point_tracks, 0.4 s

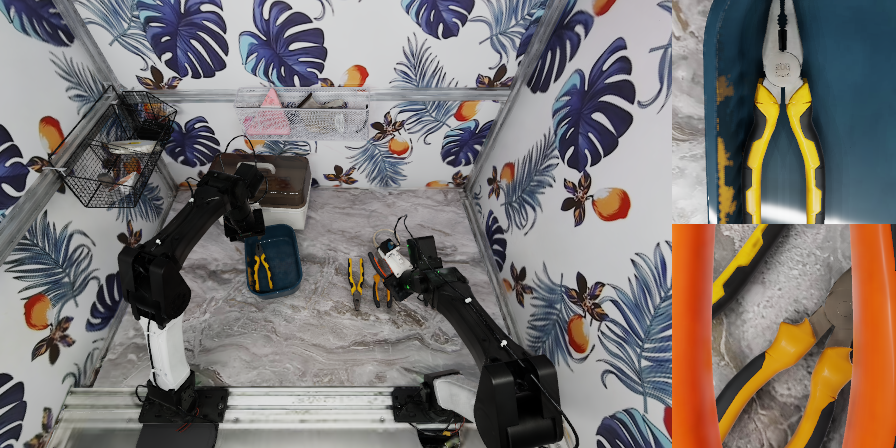R 158 156 860, -28 17 95, 83 -46 32, 44. L -244 38 886, -4 49 87, 97 -20 16, 38. Camera 882, 0 -62 -79
0: (415.7, 280.8, 0.747)
1: (384.2, 286.5, 0.850)
2: (401.9, 274.5, 0.871)
10: (240.9, 215.7, 0.781)
11: (260.6, 235.1, 0.890)
12: (240.1, 239.3, 0.881)

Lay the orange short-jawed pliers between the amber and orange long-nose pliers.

0: (417.7, 272.1, 0.775)
1: (399.0, 280.4, 0.885)
2: (405.5, 278.8, 0.889)
10: (241.0, 215.6, 0.781)
11: (260.7, 235.1, 0.891)
12: (240.1, 239.3, 0.881)
